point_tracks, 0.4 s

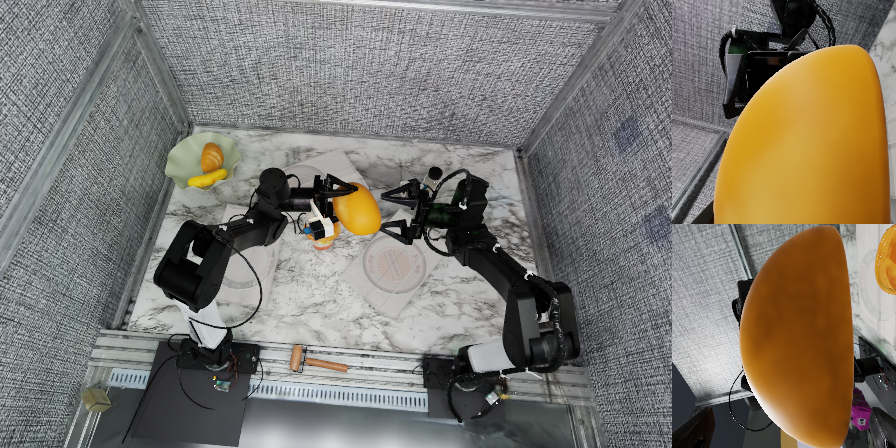R 111 -26 846, -100 -6 4, -1 71 71, 94. L 38 -55 869, 100 2 -3, 1 71 71, 63. Camera 983, 2 -48 -87
0: (437.6, 215.7, 0.841)
1: (387.3, 193.5, 0.806)
2: (382.1, 229.9, 0.886)
10: (301.4, 199.7, 0.873)
11: (352.1, 213.4, 0.898)
12: (352.8, 186.6, 0.839)

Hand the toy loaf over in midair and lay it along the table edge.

0: (412.5, 211.7, 0.842)
1: (361.7, 189.1, 0.805)
2: (358.0, 227.1, 0.883)
10: (301.4, 199.7, 0.873)
11: (352.2, 207.4, 0.884)
12: (352.6, 193.3, 0.853)
